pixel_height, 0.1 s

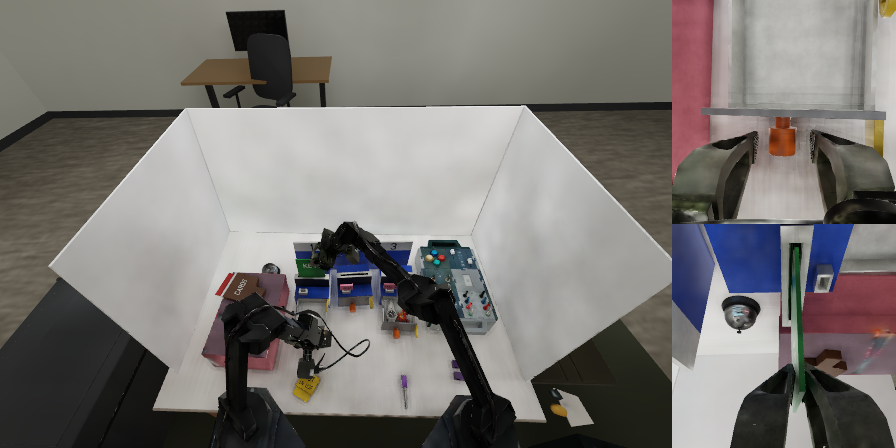R -108 796 586, -59 80 0, -4 -2 -100, 3. L -133 972 396, -22 91 35, 97 24 -2, 44. Camera 1010, -2 72 69, 100 3 0

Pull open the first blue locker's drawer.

R310257247503500503497 L306337049500501500501
